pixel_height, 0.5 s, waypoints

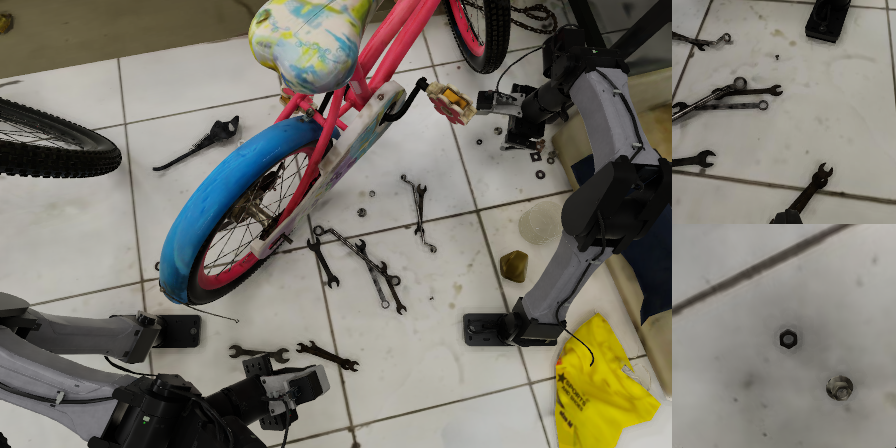R 395 780 394, -12 99 5, 22 -2 98, 91. L -37 631 -99, 73 63 27, 34 1 -94, 0. Camera 874, 1 98 21, 100 -1 0

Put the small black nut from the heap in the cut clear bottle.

R504126096497496502501 L309370243500500500500
